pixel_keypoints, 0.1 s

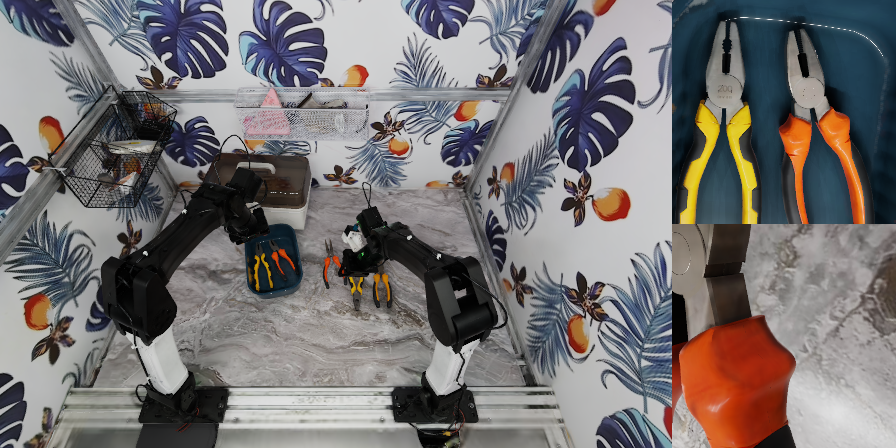R 23 143 901, -55 49 67, 81 13 56, 16. L -228 31 884, 4 34 94, 93 -36 9, 39. Camera 882, 0 -62 -79

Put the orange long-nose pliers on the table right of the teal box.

R549551488519576493524577484 L419486518437510513421521508
